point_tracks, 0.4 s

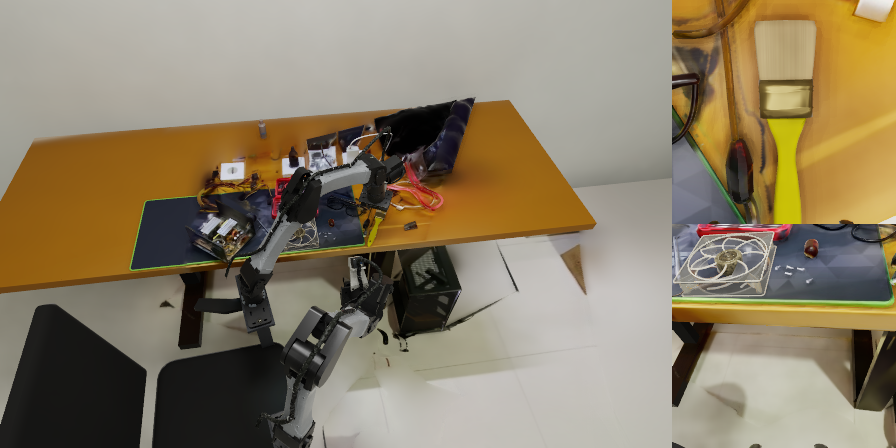R 39 167 1245, -29 -37 88, 96 -14 26, 24. L 139 -52 1438, 11 44 89, 94 25 -24, 49. Camera 1152, 0 -65 -76
0: (363.3, 301.2, 1.139)
1: (342.2, 281.3, 1.239)
2: (356.0, 278.7, 1.251)
10: (375.6, 191.1, 1.331)
11: (386.1, 211.2, 1.430)
12: (366.8, 206.4, 1.446)

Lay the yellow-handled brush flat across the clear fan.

0: (364.3, 302.7, 1.113)
1: (341.9, 279.3, 1.208)
2: (356.2, 275.2, 1.218)
10: (375.6, 191.0, 1.331)
11: (386.2, 211.2, 1.430)
12: (366.7, 206.3, 1.446)
